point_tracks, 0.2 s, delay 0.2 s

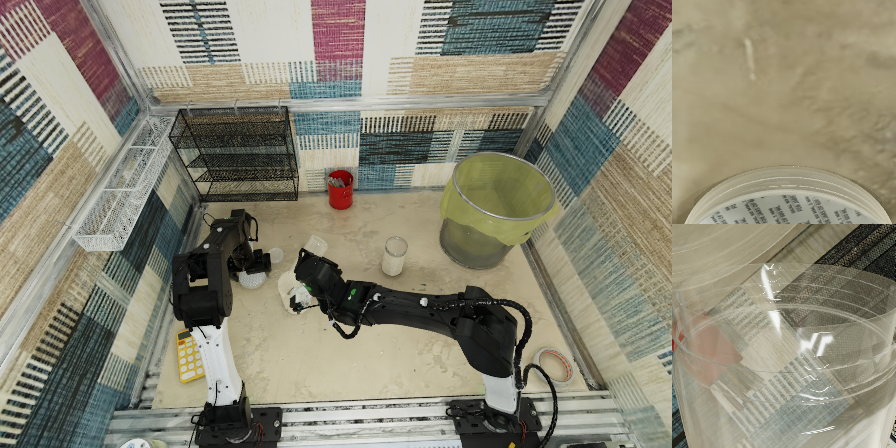R -65 84 844, -31 -45 84, -78 -39 -49, 53. L -265 161 1014, 2 62 78, 98 -15 10, 93. Camera 905, -2 -62 -78
0: (323.7, 284.0, 0.743)
1: (322.3, 260.8, 0.862)
2: (299.4, 251.3, 0.826)
10: (242.4, 254.5, 0.920)
11: (269.8, 272.2, 1.020)
12: (233.7, 278.3, 1.009)

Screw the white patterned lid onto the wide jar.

0: (323.7, 283.2, 0.742)
1: (316.2, 257.3, 0.851)
2: (306.0, 253.1, 0.834)
10: (242.4, 254.4, 0.920)
11: (269.3, 272.3, 1.020)
12: (234.1, 278.2, 1.009)
